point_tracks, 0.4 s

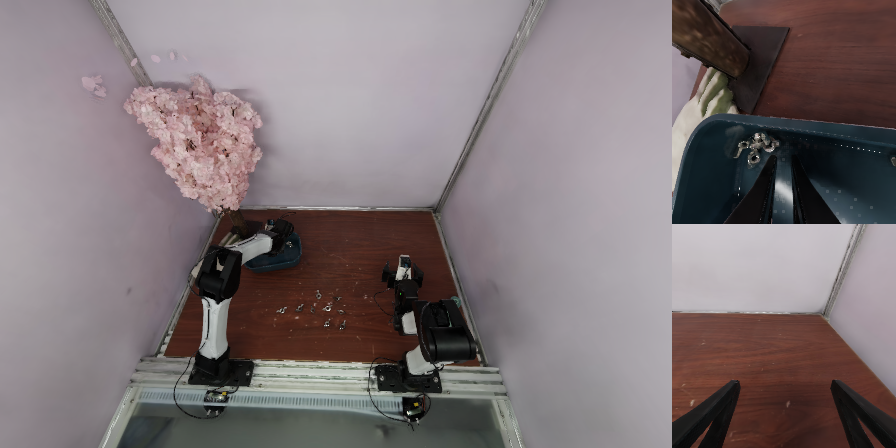R 255 164 921, 16 -60 78, 99 6 -16, 93. L -313 108 1072, -47 15 87, 88 2 47, 17. Camera 930, -1 -63 -77
0: (402.9, 291.1, 0.827)
1: (386.4, 264.6, 0.930)
2: (416.0, 267.1, 0.912)
10: (273.6, 245.9, 0.968)
11: (271.5, 247.5, 1.081)
12: (263.3, 247.7, 1.064)

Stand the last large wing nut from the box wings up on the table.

0: (402.8, 291.1, 0.827)
1: (386.4, 264.6, 0.930)
2: (416.0, 267.1, 0.912)
10: (271.9, 245.2, 0.971)
11: (268.6, 245.8, 1.083)
12: (260.5, 246.2, 1.065)
